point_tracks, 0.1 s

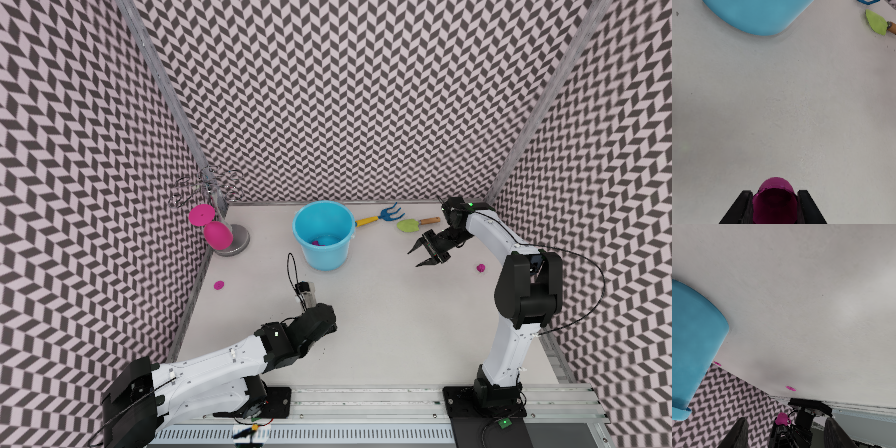R 251 108 869, -63 53 57, 50 84 -22, 44. L -27 249 785, 32 -11 94, 86 -39 -34, 26. Camera 887, -2 -64 -77
0: (447.7, 239.4, 0.800)
1: (409.4, 249.6, 0.876)
2: (420.9, 267.0, 0.862)
10: (309.4, 331.0, 0.672)
11: (333.4, 308.8, 0.777)
12: (319.9, 313.2, 0.792)

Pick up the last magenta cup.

0: (456.0, 239.6, 0.788)
1: (419.7, 250.1, 0.878)
2: (432.7, 267.0, 0.863)
10: (301.4, 341.5, 0.659)
11: (318.7, 320.1, 0.775)
12: (306.6, 325.2, 0.780)
